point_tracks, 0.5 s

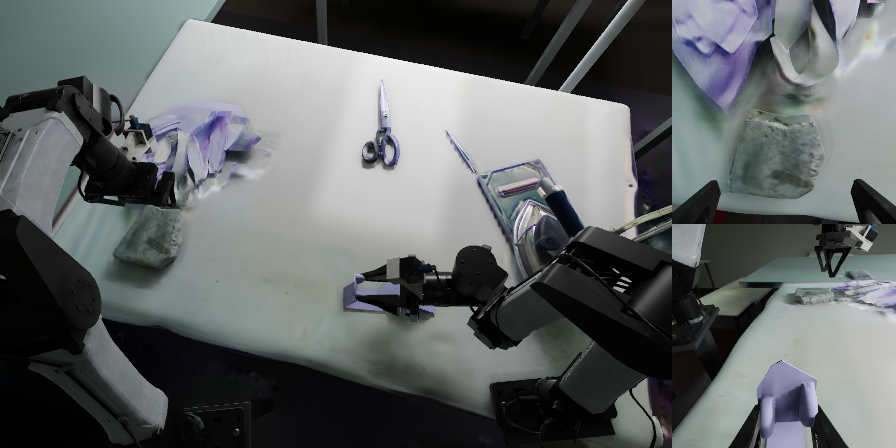R 49 111 634, -99 2 17, 6 -89 45, 35. L -353 -41 679, 0 40 92, 100 7 -3, 94. Camera 701, 0 -39 -92
0: (435.4, 288.5, 0.614)
1: (364.0, 303.6, 0.621)
2: (364.7, 272.6, 0.646)
10: (109.4, 167.0, 0.569)
11: (176.5, 203.9, 0.677)
12: (116.5, 199.9, 0.680)

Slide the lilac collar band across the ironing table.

0: (448.3, 287.7, 0.621)
1: (377.8, 300.6, 0.635)
2: (377.7, 275.5, 0.653)
10: (109.4, 167.1, 0.568)
11: (176.5, 204.0, 0.677)
12: (116.5, 200.1, 0.680)
